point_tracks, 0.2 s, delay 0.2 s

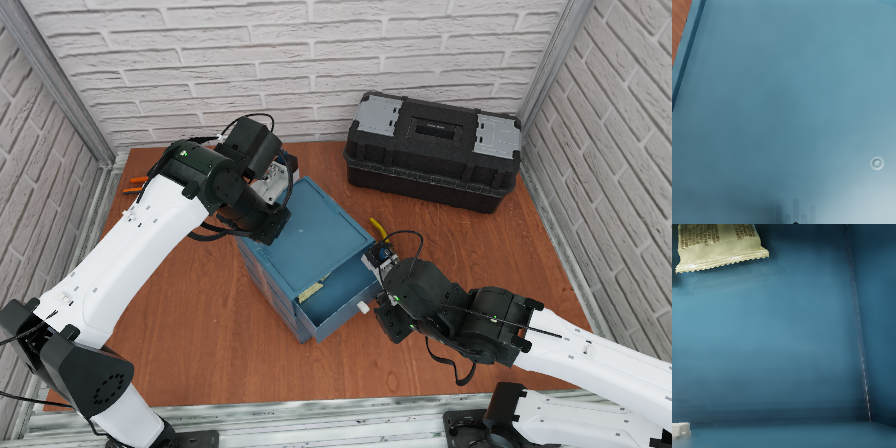R 81 127 698, -39 -2 92, 78 -53 32, 11. L -115 9 706, 19 29 94, 86 42 -31, 0. Camera 824, 0 -57 -82
0: (423.8, 313.2, 0.588)
1: (375.9, 302.9, 0.693)
2: (389.3, 292.4, 0.703)
10: (242.4, 205.8, 0.594)
11: (275.0, 231.4, 0.703)
12: (265.8, 226.6, 0.709)

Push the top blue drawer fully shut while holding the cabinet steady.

0: (393.7, 282.2, 0.606)
1: (347.6, 273.2, 0.707)
2: (360.5, 263.5, 0.718)
10: (246.4, 208.6, 0.607)
11: (275.7, 236.4, 0.715)
12: (266.7, 231.6, 0.721)
